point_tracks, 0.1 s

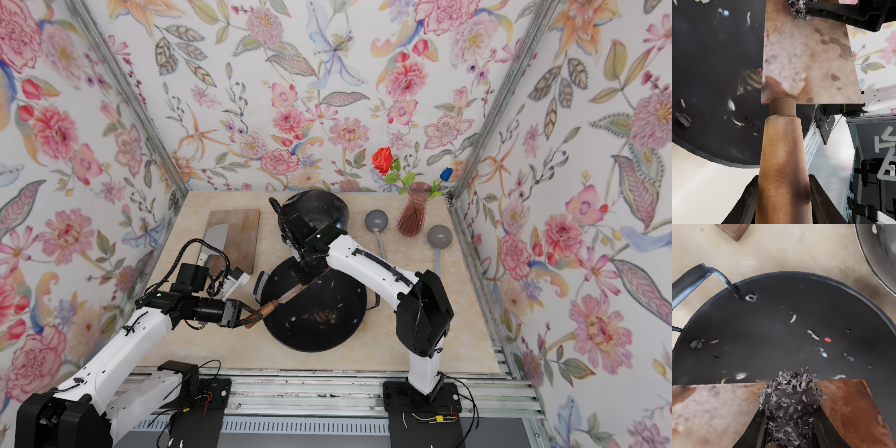R -87 143 815, -26 43 86, 73 -50 47, 30. L -212 243 744, 86 27 42, 48 -21 -85, 33. Camera 875, 1 -64 -77
0: (313.7, 260.3, 0.712)
1: (298.9, 278.8, 0.803)
2: (312.3, 268.7, 0.827)
10: (207.2, 309.8, 0.693)
11: (257.9, 317.0, 0.721)
12: (253.0, 315.6, 0.766)

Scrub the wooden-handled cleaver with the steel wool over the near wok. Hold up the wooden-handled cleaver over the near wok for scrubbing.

0: (328.1, 253.1, 0.727)
1: (315.7, 269.2, 0.826)
2: (320.8, 265.3, 0.835)
10: (199.4, 314.5, 0.682)
11: (250.0, 320.5, 0.722)
12: (248.6, 319.9, 0.739)
